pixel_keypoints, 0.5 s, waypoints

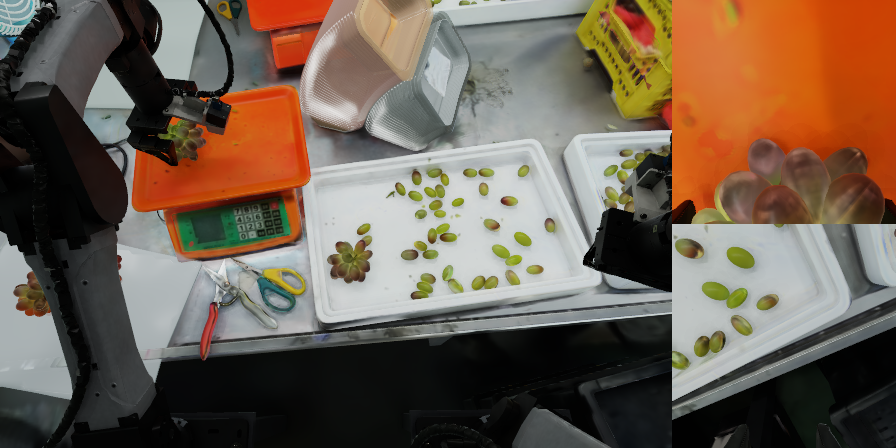R 340 50 474, 9 29 95, 94 30 -18, 34. L -272 -149 659, 6 45 89, -17 89 -43, 92. Camera 654, -4 -43 -90

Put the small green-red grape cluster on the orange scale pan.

R842524500743548501793570499 L283236339316375379339282374
